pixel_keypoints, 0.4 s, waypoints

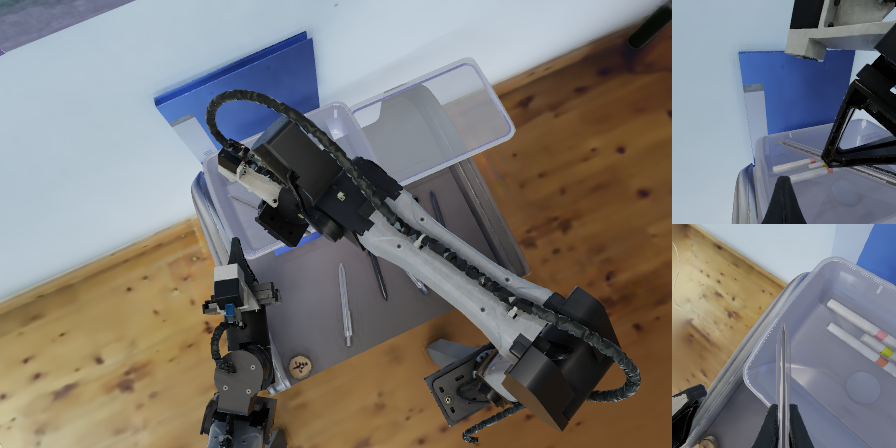R -99 -18 723, -54 11 83, 45 -80 40, 9. L -140 32 707, -16 -97 20, 99 -16 4, 0. Camera 864, 0 -17 -98

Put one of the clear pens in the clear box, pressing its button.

R467407483418461473422444470 L472634493487506490473503492
